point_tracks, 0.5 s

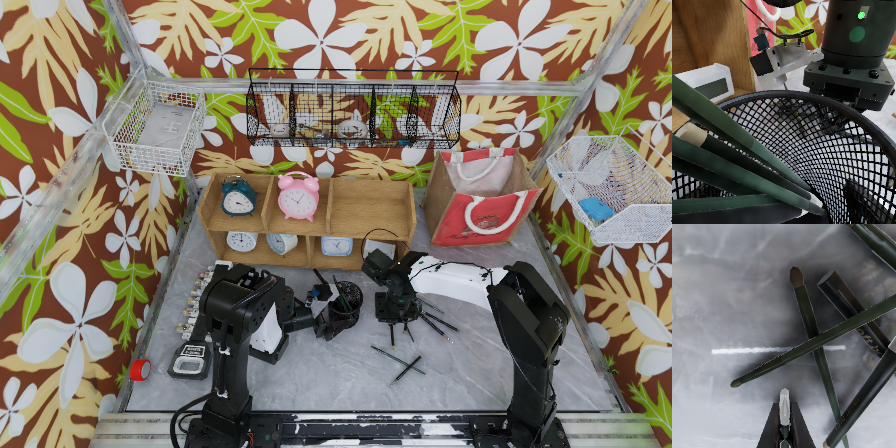R 146 252 908, -1 64 77, 100 2 -1, 7. L 22 214 895, 92 -14 37, 35 71 -60, 83. Camera 872, 1 -64 -77
0: (398.6, 298.7, 0.816)
1: (386.6, 320.2, 0.908)
2: (396.9, 320.5, 0.908)
10: (300.0, 317.9, 0.850)
11: (352.0, 324.5, 0.864)
12: (337.2, 290.2, 0.926)

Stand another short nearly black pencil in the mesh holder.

0: (402.1, 289.0, 0.779)
1: (390.4, 312.2, 0.872)
2: (398.3, 312.4, 0.871)
10: (300.0, 317.9, 0.850)
11: (351.6, 323.6, 0.866)
12: (337.6, 291.1, 0.925)
